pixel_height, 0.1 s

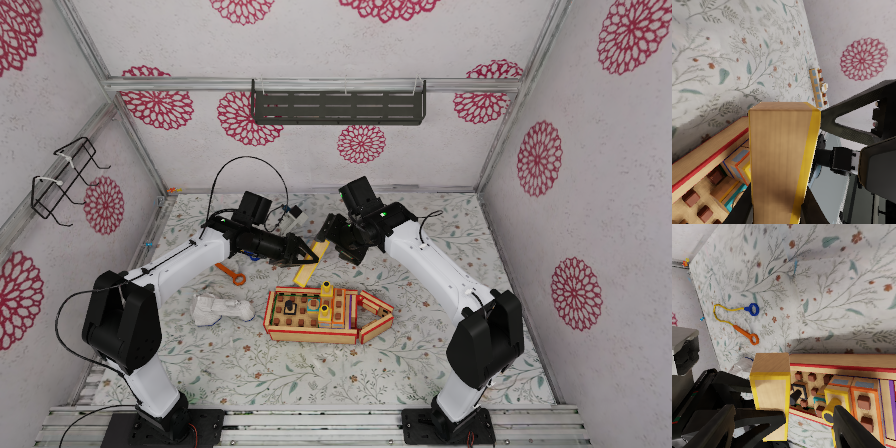R -21 663 478, -50 79 34, 77 59 -24, 72. L -70 699 460, 84 55 0, 51 -78 -35, 25. Camera 890, -1 77 63, 100 1 0

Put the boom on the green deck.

R328243233503501502499 L311260191500500500475
